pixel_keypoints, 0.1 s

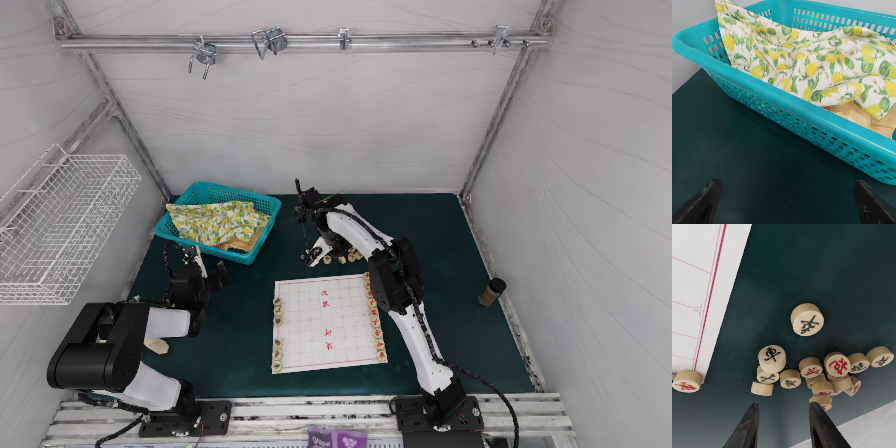R 9 80 975, 16 44 88, -55 -70 45, 35. L -391 130 926, -23 -40 89, 97 -20 16, 93. Camera 872, 0 -64 -77

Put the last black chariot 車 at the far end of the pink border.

R497517515508549515500533510 L363601500389559500350571500
